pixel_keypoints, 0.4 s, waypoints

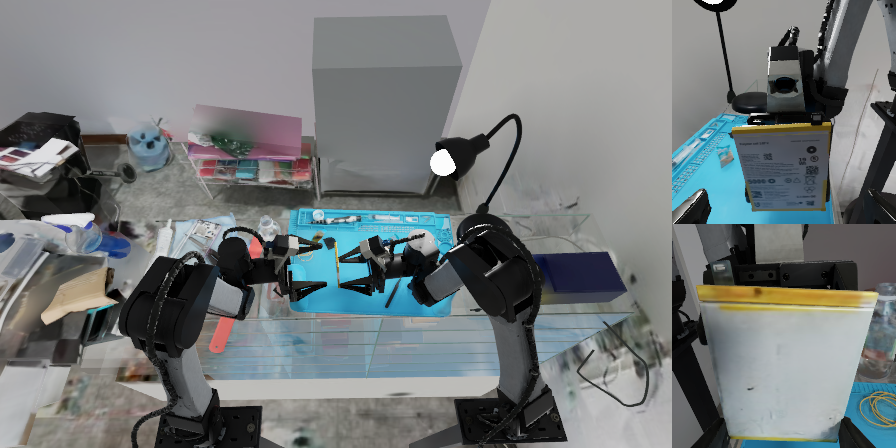R 16 111 871, -99 11 -3, -11 -79 60, 65. L -37 90 833, 99 -9 7, 12 81 -57, 93. Camera 888, -1 -55 -84

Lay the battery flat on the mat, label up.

R561561493511590498508547487 L430568499487596498482527497
